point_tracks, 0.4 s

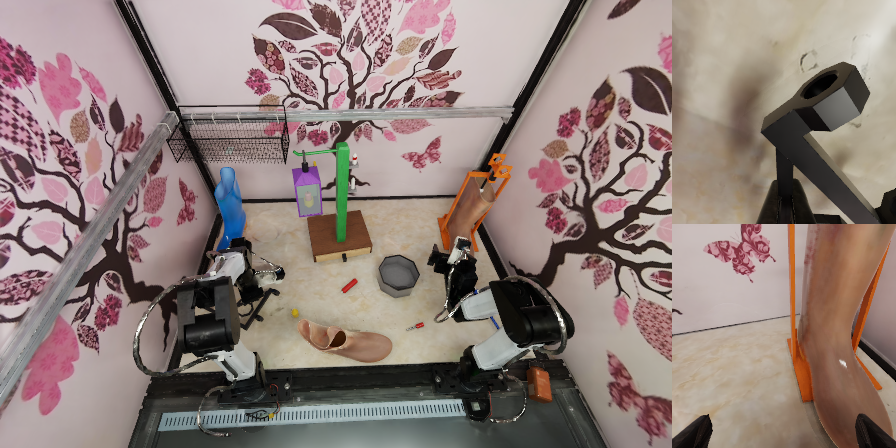R 395 91 940, 21 -62 76, 97 20 -11, 91. L -272 248 913, 2 65 76, 46 67 -58, 8. Camera 911, 0 -64 -77
0: (453.5, 276.3, 0.849)
1: (433.3, 246.7, 0.946)
2: (465.6, 253.3, 0.934)
10: (245.9, 279.9, 0.821)
11: (257.0, 300.6, 0.905)
12: (254.6, 293.8, 0.921)

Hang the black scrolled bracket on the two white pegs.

0: (453.5, 276.3, 0.849)
1: (433.3, 246.7, 0.946)
2: (465.7, 253.3, 0.934)
10: (248.1, 278.8, 0.814)
11: (255.8, 297.5, 0.903)
12: (254.7, 292.2, 0.914)
